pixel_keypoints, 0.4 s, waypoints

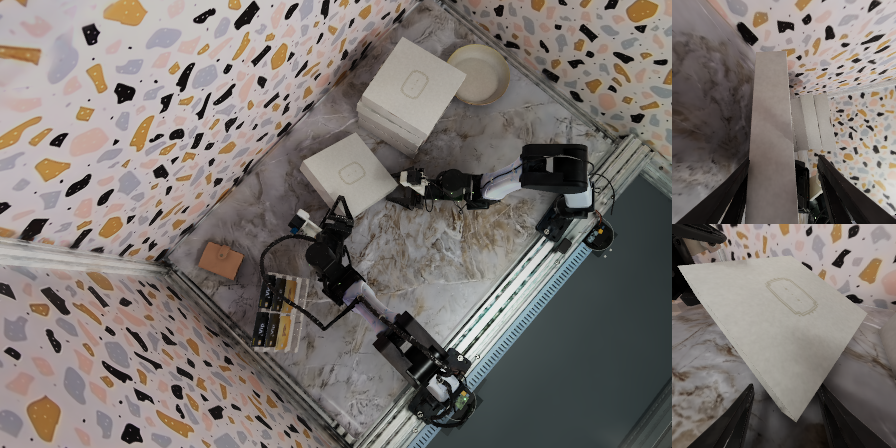R 159 -102 1169, -94 -7 32, 14 -97 18, 66. L 2 -46 1081, 11 -91 40, 31 -36 -88, 67. Camera 1164, 0 -16 -99

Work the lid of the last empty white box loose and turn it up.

R599449500554466501558426499 L496538503506466508497484501
